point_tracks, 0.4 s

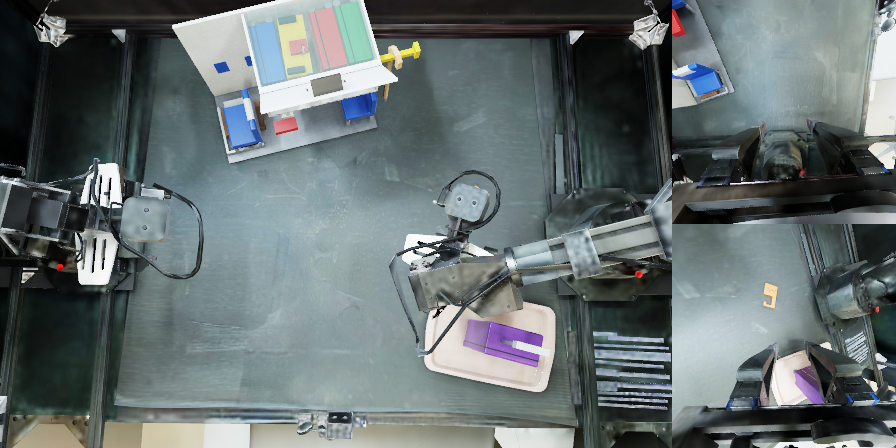R 215 45 742, 50 -17 85, 85 29 -44, 38. L -268 14 673, 31 16 94, -1 99 -16, 62. Camera 867, -1 -17 -99
0: (449.2, 271.6, 0.639)
1: (453.3, 246.5, 0.754)
2: (489.2, 258.0, 0.729)
10: (82.2, 219.7, 0.561)
11: (148.2, 262.0, 0.667)
12: (152.5, 205.7, 0.680)

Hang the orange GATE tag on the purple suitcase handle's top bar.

0: (451.0, 263.8, 0.704)
1: (445.8, 221.9, 0.810)
2: (479.1, 242.1, 0.801)
10: (82.3, 219.7, 0.561)
11: (148.3, 262.2, 0.667)
12: (152.5, 205.4, 0.680)
